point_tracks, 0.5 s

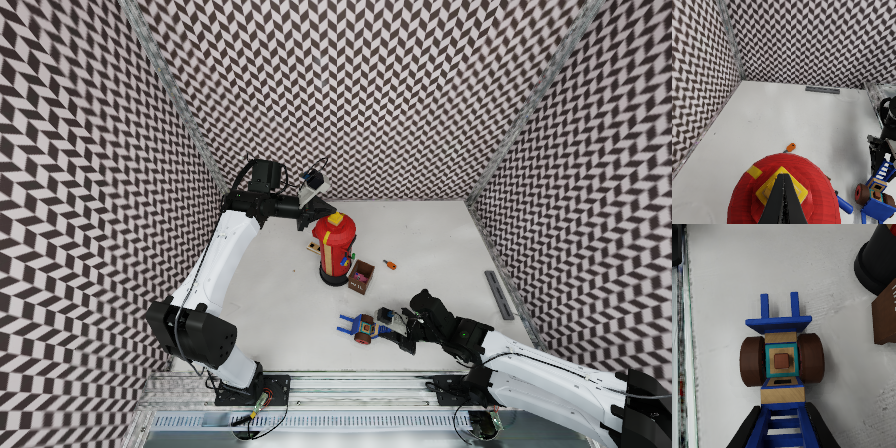R 140 313 680, -69 30 66, 25 -75 61, 31. L -12 -35 604, 92 8 37, 18 78 -61, 0. Camera 797, -1 -63 -78
0: (420.9, 329.7, 0.601)
1: (382.0, 338.7, 0.664)
2: (384.2, 320.9, 0.696)
10: (285.6, 205.7, 0.560)
11: (332.1, 213.6, 0.598)
12: (330.9, 207.9, 0.610)

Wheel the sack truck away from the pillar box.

0: (420.9, 329.6, 0.601)
1: (382.7, 333.1, 0.674)
2: (383.6, 326.1, 0.686)
10: (285.6, 205.6, 0.560)
11: (332.1, 213.5, 0.598)
12: (330.9, 207.9, 0.610)
